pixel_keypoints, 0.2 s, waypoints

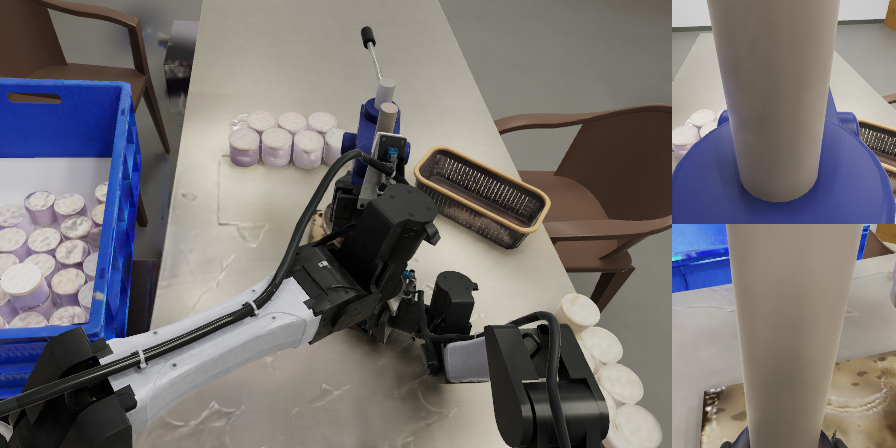R 20 122 885, -90 -29 31, 43 -65 63, 41. L 50 -57 689, 5 -63 77, 99 13 4, 61. Camera 786, 11 -65 -75

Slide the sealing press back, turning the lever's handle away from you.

R577626516512593535516581506 L539504522546420517516416516
